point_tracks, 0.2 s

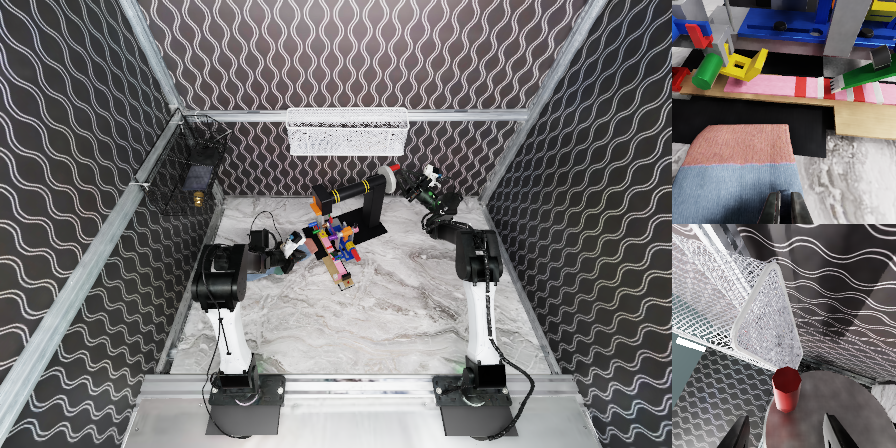R 232 -170 977, -72 -69 11, -16 31 94, 44. L -124 114 1024, 73 -3 69, 53 66 -53, 8. Camera 900, 0 -63 -78
0: (428.3, 198.5, 0.964)
1: (406.1, 170.7, 0.946)
2: (399.0, 179.5, 1.007)
10: (273.5, 258.8, 0.941)
11: (304.0, 257.9, 1.016)
12: (300.5, 252.4, 1.031)

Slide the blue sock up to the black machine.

0: (428.3, 198.5, 0.964)
1: (406.0, 170.7, 0.947)
2: (399.0, 179.4, 1.006)
10: (273.6, 259.0, 0.946)
11: (303.2, 257.3, 1.025)
12: (300.7, 253.4, 1.036)
